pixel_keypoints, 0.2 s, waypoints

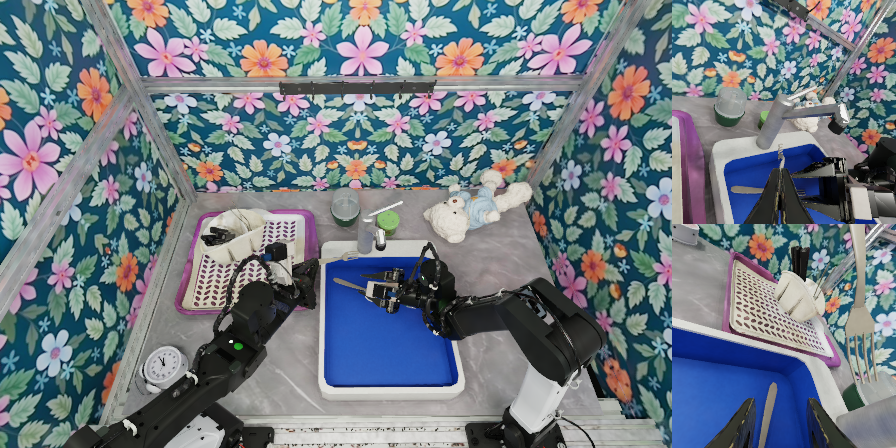R 69 148 879, -91 -13 40, 17 -98 7, 37. L -46 85 759, 53 -59 60, 80 12 -59, 2. Camera 892, -1 -63 -78

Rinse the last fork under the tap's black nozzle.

R570606520522611526528573534 L436608478472552498467550493
